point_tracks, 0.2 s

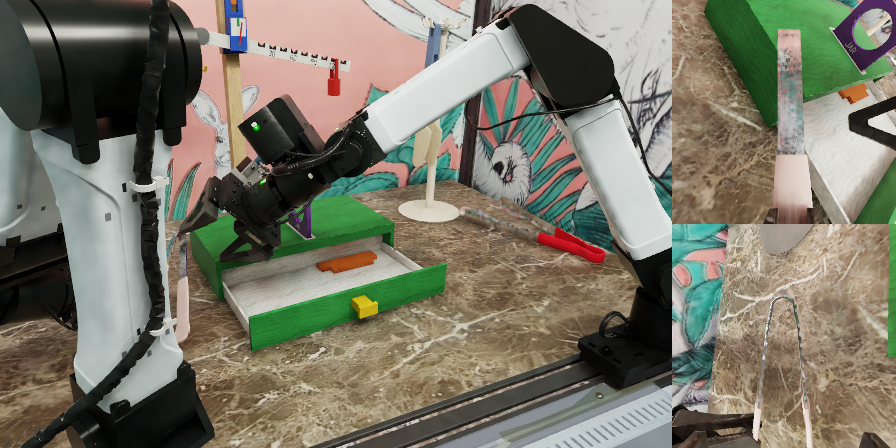R -177 23 677, -81 48 35, 58 55 60, 71. L -239 77 635, 41 5 91, 81 -48 -33, 14. Camera 410, 0 -92 -38
0: (274.3, 197.3, 0.635)
1: (182.4, 222.2, 0.649)
2: (231.3, 257.1, 0.704)
10: (67.8, 289.8, 0.526)
11: (160.6, 277.2, 0.630)
12: (142.9, 288.7, 0.641)

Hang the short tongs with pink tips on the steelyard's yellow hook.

0: (271.8, 200.9, 0.632)
1: (179.1, 226.5, 0.644)
2: (228.5, 261.7, 0.699)
10: (67.8, 289.8, 0.526)
11: (156.9, 279.6, 0.632)
12: (146.4, 286.4, 0.639)
